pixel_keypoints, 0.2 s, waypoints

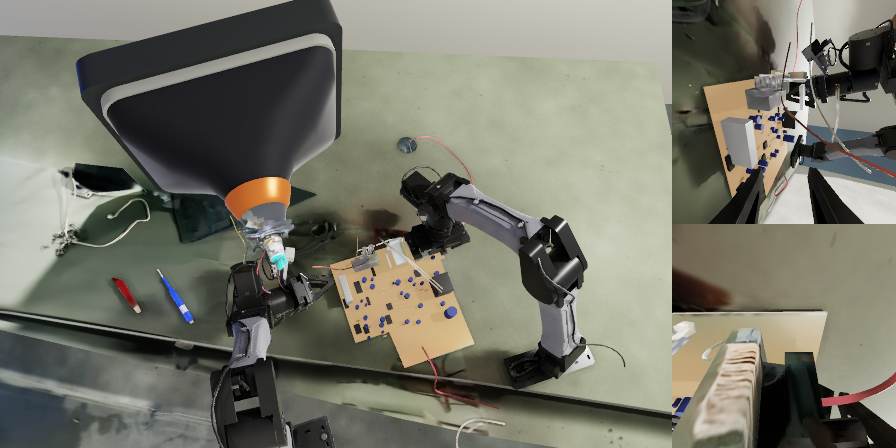R 237 63 1170, 8 51 85, 95 -30 10, 92. L -25 136 1075, 87 -25 42, 31 -39 -87, 40. Camera 1156, 0 -35 -94

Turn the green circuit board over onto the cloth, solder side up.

R603500493576547494619526494 L440616500493584497485597503
